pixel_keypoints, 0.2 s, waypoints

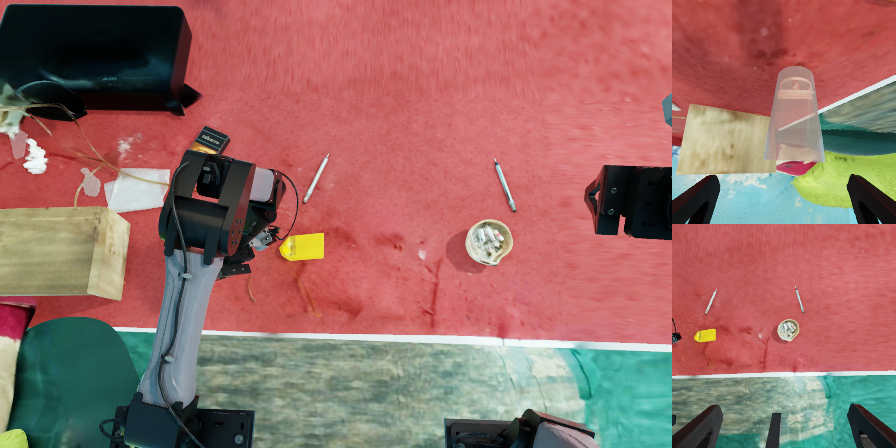R 326 -31 531, 2 -17 98, 100 6 -2, 92. L -259 68 1017, -65 49 58, 40 87 -29, 92. Camera 1105, 0 -35 -94

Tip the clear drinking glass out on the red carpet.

L405515511379593502364522507
